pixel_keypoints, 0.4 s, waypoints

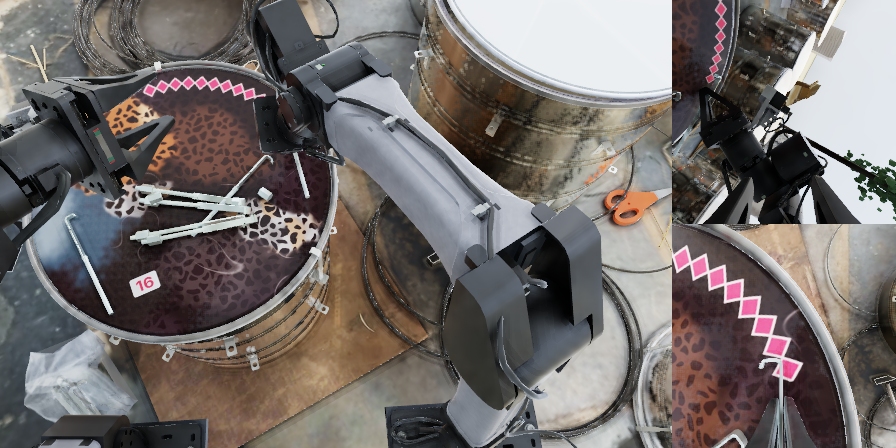R -65 -127 652, -25 -4 97, 96 -17 24, 6. L -181 -119 462, 58 -59 56, -15 -75 -64, 44. Camera 1038, 1 -37 -93

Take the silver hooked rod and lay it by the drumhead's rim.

R469343483454352491468347485 L206417507308278510333374511
